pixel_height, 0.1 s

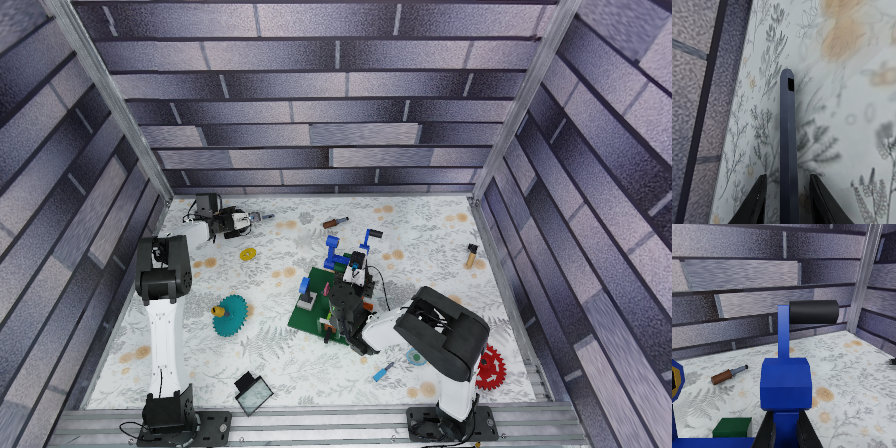R 71 730 472, 31 3 95, 95 1 -31, 14. L -312 880 731, 43 63 65, 19 64 -75, 33. Camera 903, 0 78 63, 100 0 0

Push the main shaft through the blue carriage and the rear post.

R362260173500500500486 L248220022500498501499
